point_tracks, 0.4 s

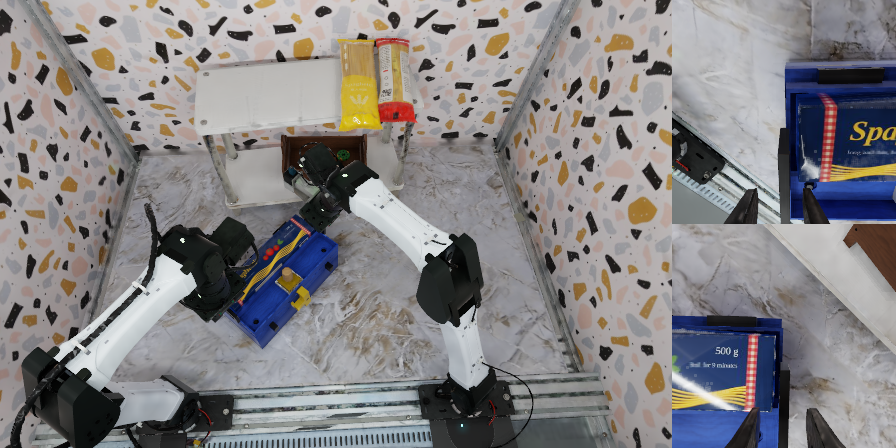R -51 -18 938, -33 25 91, 63 -67 40, 32. L -234 171 824, -7 50 86, 63 -64 43, 30. Camera 949, 0 -53 -85
0: (330.3, 201.4, 0.829)
1: (307.1, 223.9, 0.928)
2: (321.3, 209.4, 0.949)
10: (211.9, 285.0, 0.721)
11: (232.2, 297.9, 0.835)
12: (213.9, 315.5, 0.813)

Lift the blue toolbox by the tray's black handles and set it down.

0: (328.6, 204.3, 0.844)
1: (306.7, 227.2, 0.943)
2: (320.9, 212.9, 0.964)
10: (213.1, 286.5, 0.730)
11: (233.7, 297.2, 0.845)
12: (215.9, 314.7, 0.825)
